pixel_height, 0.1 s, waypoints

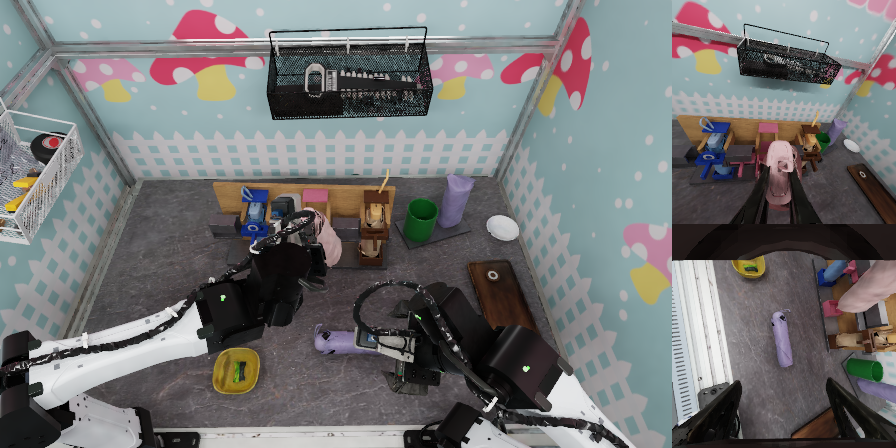R 92 649 243, -47 80 38, 16 -35 92, 91. L -54 549 419, 19 19 96, 97 -17 -16, 18. Camera 882, 0 79 61, 100 0 0

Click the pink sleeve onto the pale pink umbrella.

R391347231499498501501 L308238286500488518482
